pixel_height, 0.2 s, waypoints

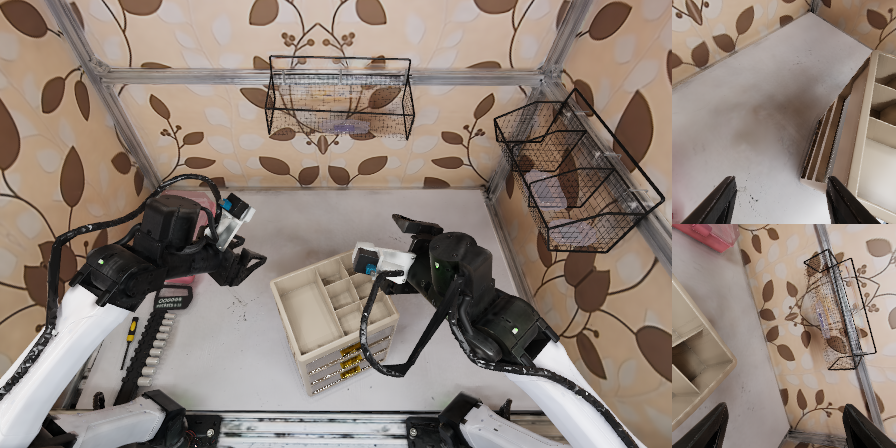R 92 506 371, -42 33 85, 29 -83 47, 83. L -173 559 388, 54 64 54, 73 -4 -68, 63. Camera 883, -1 78 63, 100 1 0

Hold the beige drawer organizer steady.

R386256375499484477496 L266260323494524511492
